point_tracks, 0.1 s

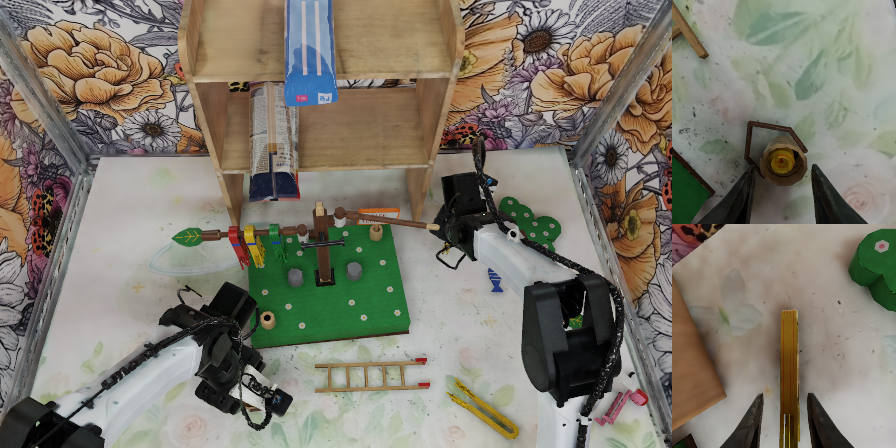R 246 10 1041, 12 -2 99, 86 50 -9, 36. L -152 290 862, 21 61 76, -48 74 -46, 44. Camera 926, 1 -53 -85
0: (463.0, 230.3, 0.922)
1: (443.5, 221.9, 1.044)
2: (467.3, 235.4, 1.039)
10: (219.7, 365.2, 0.771)
11: (236.2, 410.6, 0.847)
12: (257.6, 376.7, 0.877)

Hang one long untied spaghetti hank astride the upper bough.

0: (463.2, 231.9, 0.936)
1: (443.1, 224.0, 1.057)
2: (466.1, 237.1, 1.053)
10: (219.7, 365.2, 0.771)
11: (236.0, 410.9, 0.847)
12: (257.8, 376.4, 0.877)
